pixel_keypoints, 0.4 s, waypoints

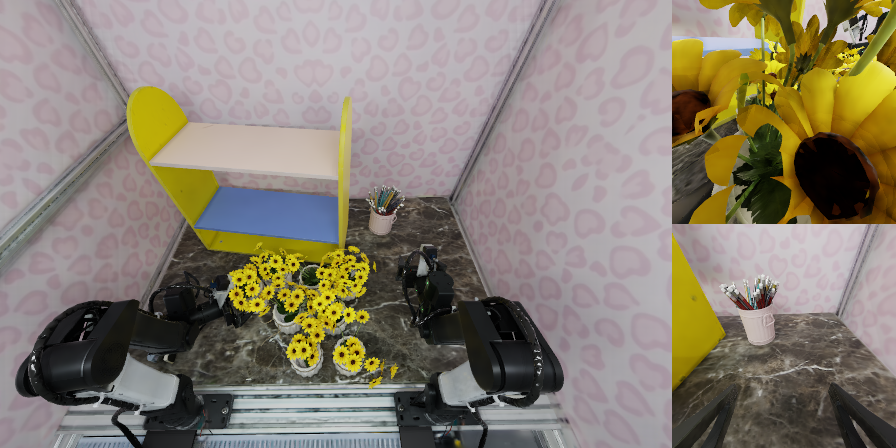R 253 112 798, 1 -59 81, 100 2 0, 94. L -253 212 757, 81 -24 53, 56 58 -60, 87. Camera 799, 0 -64 -77

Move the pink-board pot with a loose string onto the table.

R590598500560552500598553500 L379639534423626542416600503
